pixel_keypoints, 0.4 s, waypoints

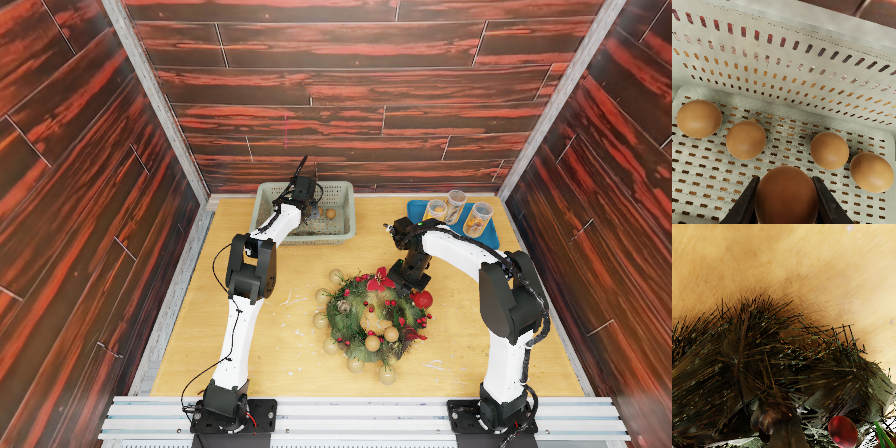R 188 201 903, -15 76 64, 79 48 -38, 0. L -111 -44 1107, -4 -2 100, 97 -26 4, 38. Camera 892, -1 -64 -77

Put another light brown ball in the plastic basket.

R575570528561607528569615524 L468477526477471521464477524
